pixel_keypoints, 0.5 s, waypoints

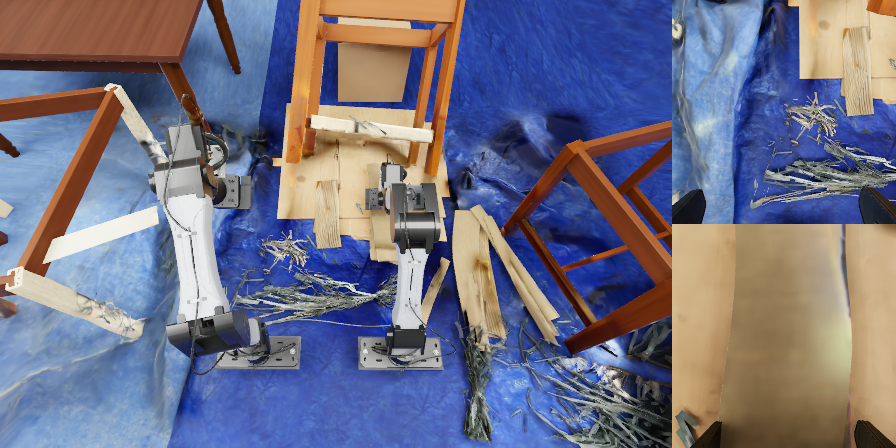R 153 -82 1239, -3 -7 100, 100 0 3, 78. L -244 -63 818, 0 3 100, 100 0 0, 92. Camera 1079, 0 -49 -87

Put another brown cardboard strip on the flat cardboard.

R553462510531461511564462508 L372448500
